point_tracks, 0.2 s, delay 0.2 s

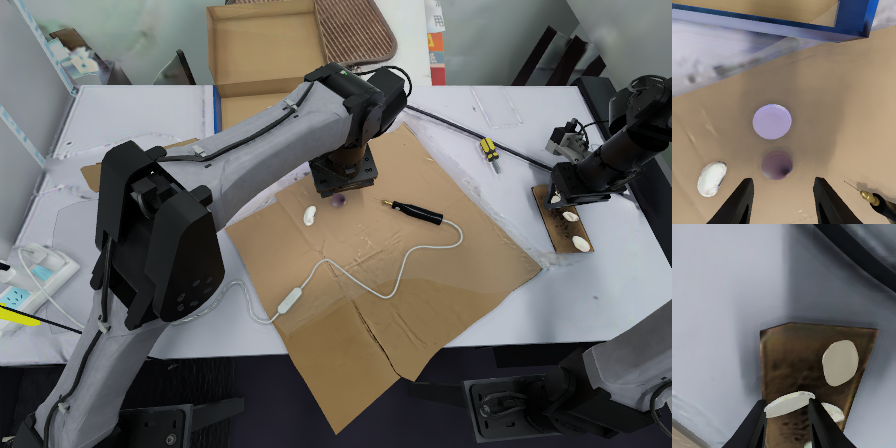R 429 -43 627, -4 42 91, 99 -8 8, 31. L 8 -70 602, -3 27 96, 96 -26 11, 45. Camera 564, 3 -43 -90
0: (606.8, 165.5, 0.519)
1: (545.1, 202.8, 0.625)
2: (570.1, 200.8, 0.629)
10: (344.4, 155.8, 0.487)
11: (357.2, 182.3, 0.606)
12: (323.7, 190.8, 0.599)

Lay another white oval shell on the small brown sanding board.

0: (604.8, 167.7, 0.527)
1: (545.2, 203.9, 0.634)
2: (569.1, 202.4, 0.637)
10: (344.4, 161.2, 0.492)
11: (354.7, 186.9, 0.612)
12: (321.3, 194.7, 0.602)
